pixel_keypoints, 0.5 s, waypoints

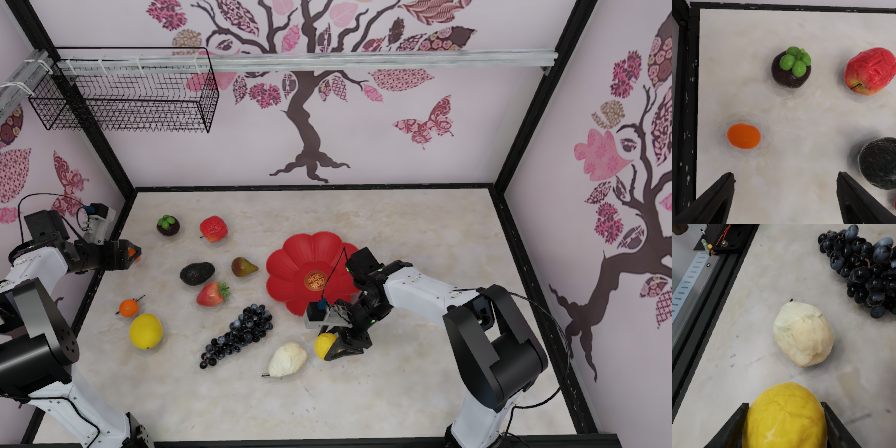R -19 258 834, -67 67 33, -25 -62 74, 51. L -515 64 950, 19 -6 98, 98 3 -19, 73. Camera 889, 0 -64 -77

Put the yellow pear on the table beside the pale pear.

R530633498493698506488669485 L242556516298543518261538512
